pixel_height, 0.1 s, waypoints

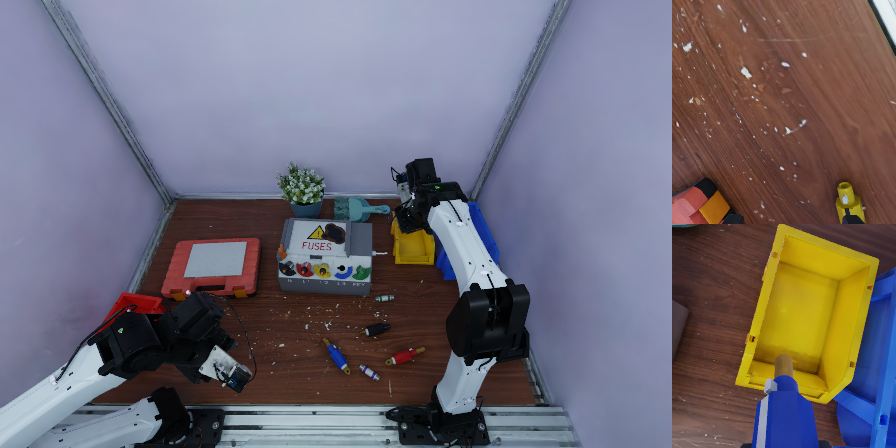R 199 655 552, 6 87 49, 96 -19 21, 26. L -244 707 226, 27 94 22, -51 33 -80, 43. Camera 877, -1 77 64, 100 1 0

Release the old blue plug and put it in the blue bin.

R422216212501495501488 L227354171499500501501
